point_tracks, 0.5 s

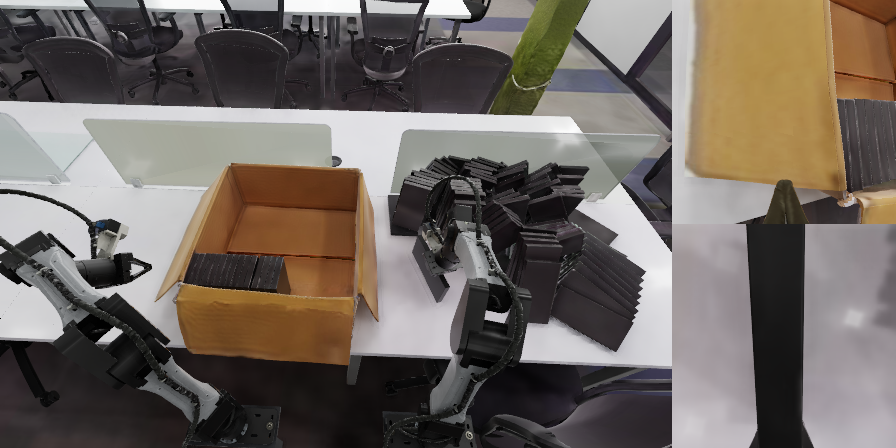R 283 130 914, -6 43 90, 97 -19 16, 14. L -455 105 758, 39 3 92, 90 -21 -38, 0. Camera 890, 1 -63 -78
0: (449.9, 254.8, 0.806)
1: (428.5, 270.4, 0.911)
2: (439.4, 267.8, 0.917)
10: (90.9, 273.3, 0.647)
11: (149.1, 266.9, 0.754)
12: (143.5, 268.3, 0.761)

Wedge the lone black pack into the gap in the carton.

0: (467.4, 228.2, 0.672)
1: (440.1, 247.7, 0.779)
2: (446.1, 243.9, 0.785)
10: (90.9, 273.3, 0.647)
11: (149.1, 267.0, 0.754)
12: (143.5, 268.3, 0.761)
